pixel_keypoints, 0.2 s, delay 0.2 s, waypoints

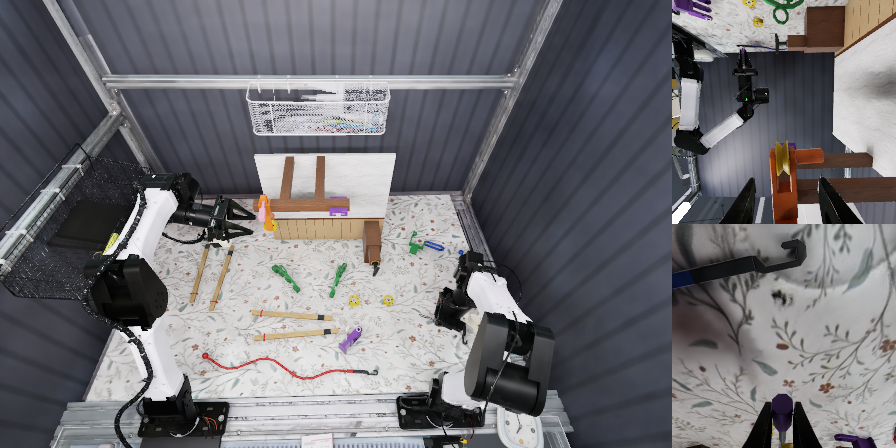R 283 265 864, -16 61 78, -39 68 -61, 13. L -216 1 783, 95 18 25, -1 -79 62, 40. Camera 891, 0 -64 -77

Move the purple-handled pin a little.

R620624521601642518599651529 L364487500417484503412517496
